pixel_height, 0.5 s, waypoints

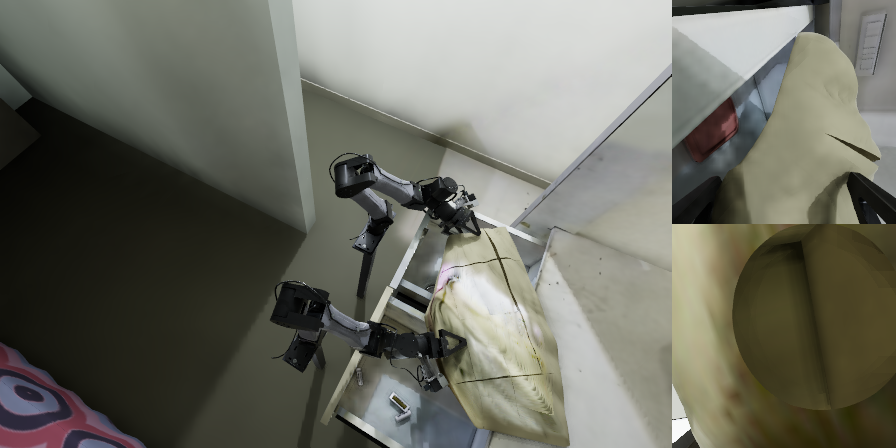R 324 1016 151, 98 16 7, -16 98 7, 92. L 444 1058 508, 73 29 -61, 15 -95 -27, 92. Camera 1256, 0 89 46, 100 0 0

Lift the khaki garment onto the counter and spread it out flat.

R455344244500499499500 L472234205502501496500
